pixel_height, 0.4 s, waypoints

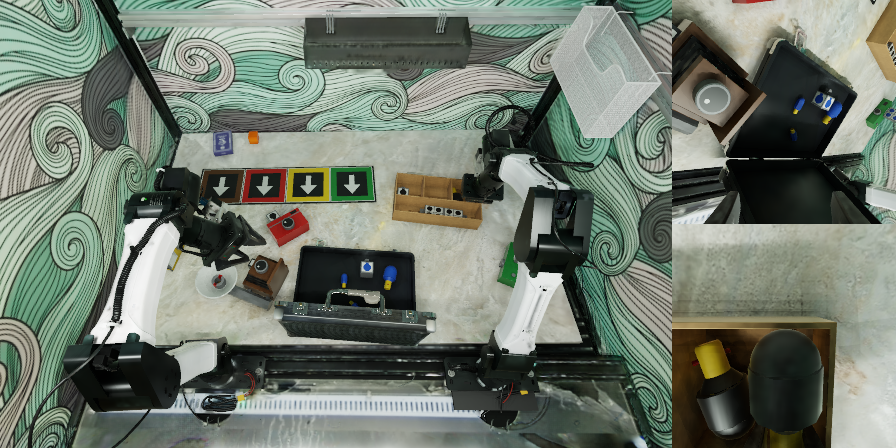R 374 840 591, 2 96 27, 99 2 -14, 16. L -189 678 351, 57 81 15, 72 -57 38, 51. Camera 888, -1 85 52, 100 2 0

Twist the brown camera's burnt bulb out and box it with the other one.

R473200050488500502484 L252249211500500500501
